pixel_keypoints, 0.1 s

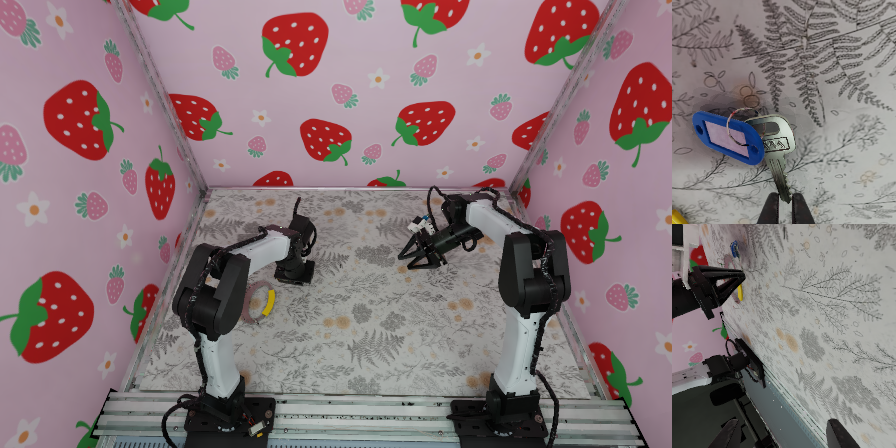R 189 99 883, -80 51 33, 59 56 58, 48. L -105 169 963, 7 55 83, 98 12 -16, 7. Camera 880, -1 -64 -77

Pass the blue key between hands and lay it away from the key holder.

R605521505558544502572564507 L462552474477582474471581474
